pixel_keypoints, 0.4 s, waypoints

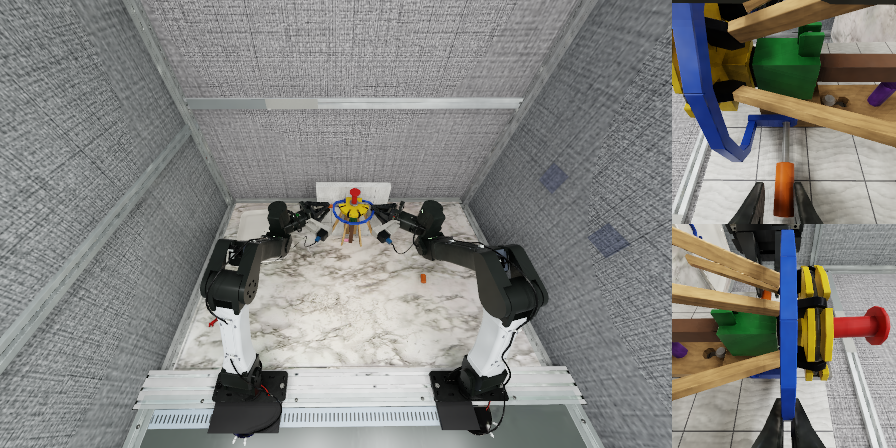R 131 -53 775, -86 -39 32, 1 -64 -77, 7. L -34 -60 813, 84 -43 33, 0 62 78, 22. Camera 796, 0 -64 -77

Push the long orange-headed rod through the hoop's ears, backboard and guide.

R571497500537480495539475505 L459493514490479505489470516
